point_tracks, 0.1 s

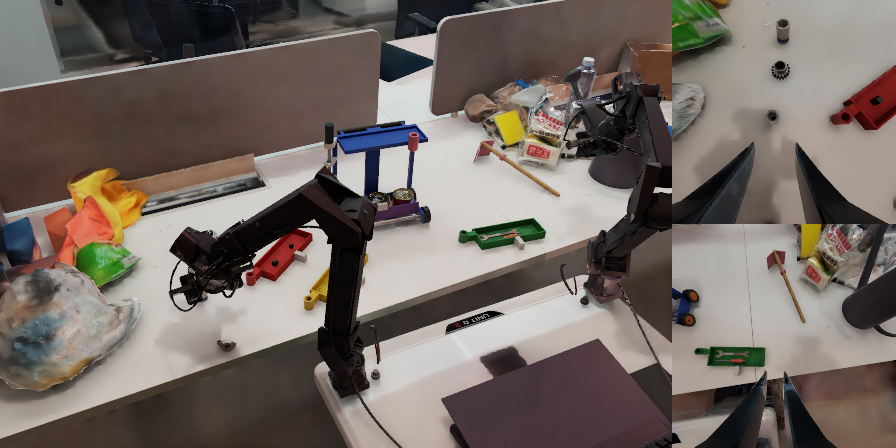R 564 -157 1386, -17 33 93, 96 -17 24, 17. L -263 134 1261, -28 30 91, 88 -29 37, 43. Camera 930, 0 -80 -60
0: (613.6, 130.3, 1.274)
1: (575.5, 156.5, 1.381)
2: (589.4, 154.1, 1.390)
10: (215.1, 275.5, 1.152)
11: (224.0, 283.6, 1.273)
12: (195.0, 293.5, 1.250)

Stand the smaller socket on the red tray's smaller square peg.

0: (613.5, 130.3, 1.274)
1: (575.6, 156.5, 1.381)
2: (589.3, 154.2, 1.390)
10: (209.3, 276.3, 1.148)
11: (219.9, 282.6, 1.270)
12: (189.8, 291.8, 1.248)
